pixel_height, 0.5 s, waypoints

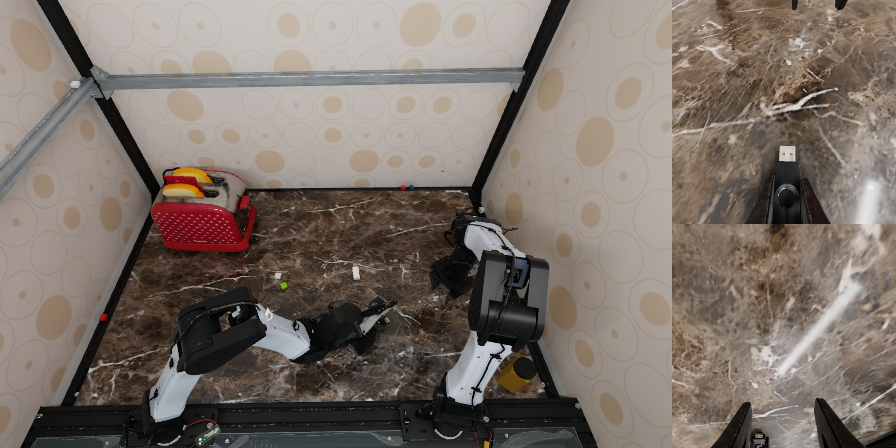R 285 808 444, -12 99 -9, 56 -1 -83, 46. L 110 854 376, 73 54 43, 51 0 -86, 17. Camera 867, 0 76 65, 100 0 0

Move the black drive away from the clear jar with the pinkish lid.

R440293061500500500499 L377325014500500501529
